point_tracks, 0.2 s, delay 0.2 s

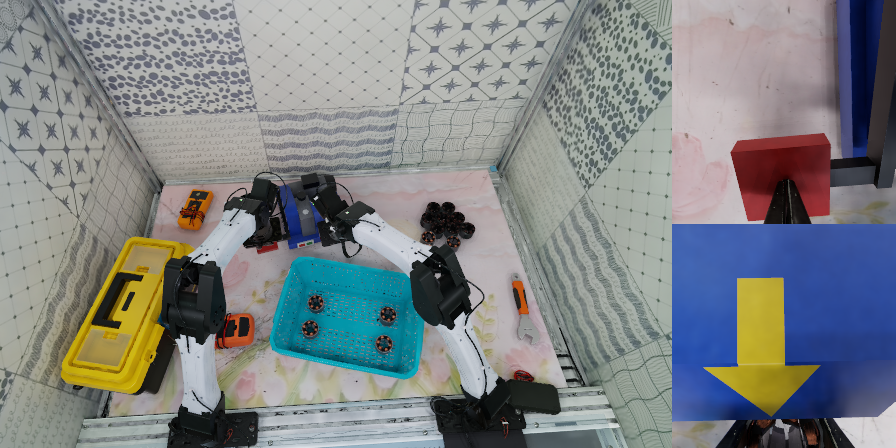R -3 25 1081, -11 11 99, 97 -22 14, 42. L -200 44 1076, -6 29 96, 98 -16 11, 2. Camera 995, -1 -56 -83
0: (340.1, 228.7, 0.963)
1: (324.3, 235.4, 1.077)
2: (345.5, 230.4, 1.085)
10: (259.6, 227.9, 0.961)
11: (269.2, 239.0, 1.077)
12: (261.4, 240.3, 1.075)

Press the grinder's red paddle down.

0: (340.2, 228.6, 0.961)
1: (326.3, 234.7, 1.077)
2: (343.7, 230.5, 1.083)
10: (262.0, 234.7, 0.989)
11: (271.2, 245.0, 1.105)
12: (263.7, 246.2, 1.103)
